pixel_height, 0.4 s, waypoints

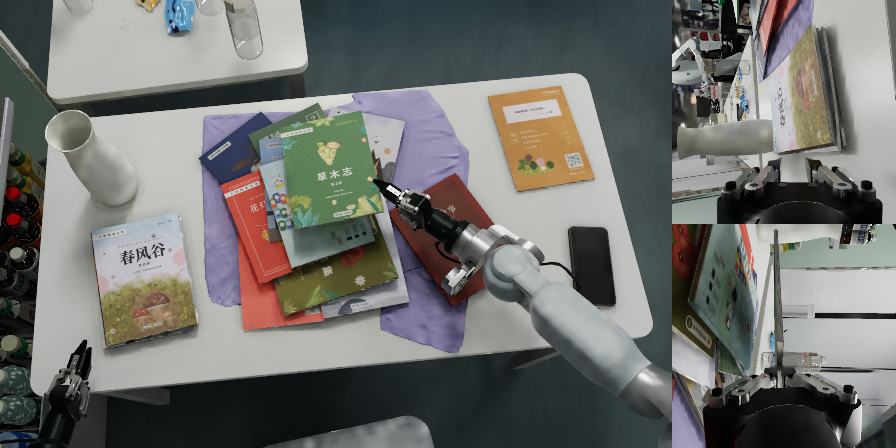R 77 1021 453, -76 14 64, -11 -99 9, 5. L -437 1051 149, 4 36 93, -2 93 -36, 26. Camera 1133, 0 94 34, 100 0 0

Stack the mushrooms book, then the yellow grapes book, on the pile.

R306217118500496500495 L048319103517459502501
